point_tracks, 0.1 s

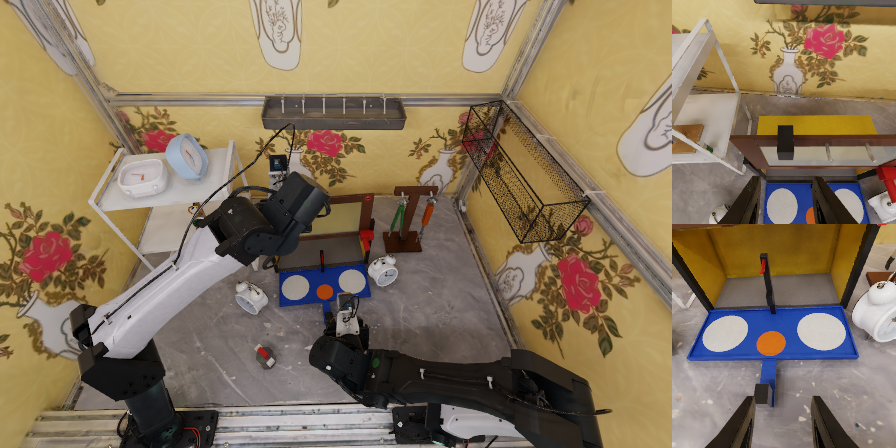R 10 233 711, -17 -35 92, 99 -6 16, 40. L -108 -39 610, -12 -33 94, 99 -7 10, 39. Camera 801, 1 -65 -76
0: (350.0, 353.1, 0.600)
1: (328.2, 317.8, 0.706)
2: (351.4, 315.1, 0.716)
10: (283.0, 224.2, 0.497)
11: (300.0, 205.1, 0.613)
12: (272.3, 206.8, 0.607)

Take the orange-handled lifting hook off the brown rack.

0: (371.7, 326.7, 0.609)
1: (344.3, 290.5, 0.704)
2: (367.1, 286.3, 0.715)
10: (282.9, 224.2, 0.497)
11: (300.2, 205.1, 0.613)
12: (272.1, 206.9, 0.607)
